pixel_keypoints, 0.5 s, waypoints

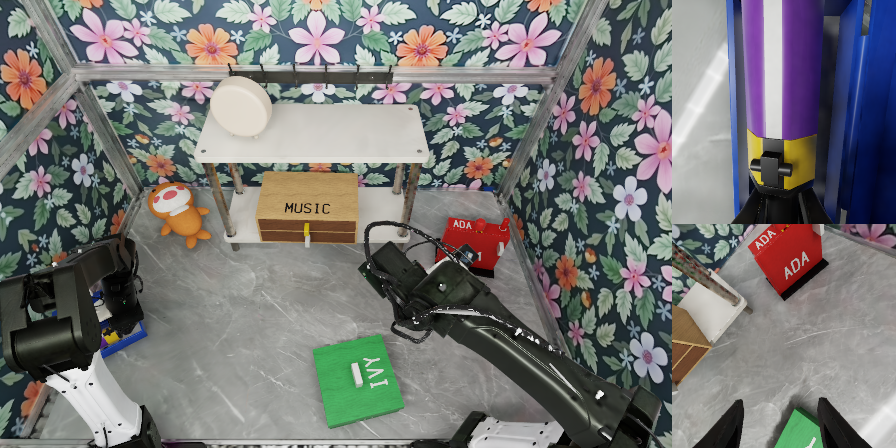R 164 121 733, 27 -1 96, 66 73 -18, 54. L -494 241 907, -24 74 62, -57 -63 53, 21. Camera 883, 1 -64 -76

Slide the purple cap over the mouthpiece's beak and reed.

R582614500572571501601619500 L287604507293642506296657513
